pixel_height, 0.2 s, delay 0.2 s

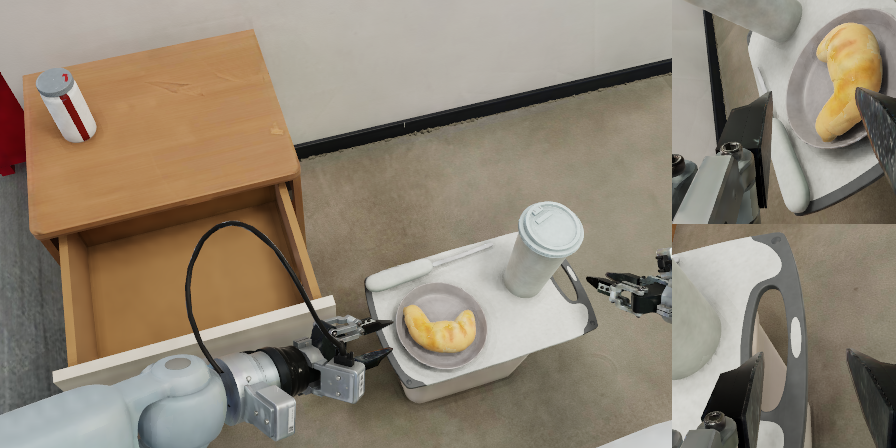R 417 878 460, -40 65 65, 91 26 31, 40. L 66 788 325, 78 44 45, -1 73 -69, 38. Camera 1134, 0 84 54, 100 0 0

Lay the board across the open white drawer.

R602278256500500500499 L371364317531499501499
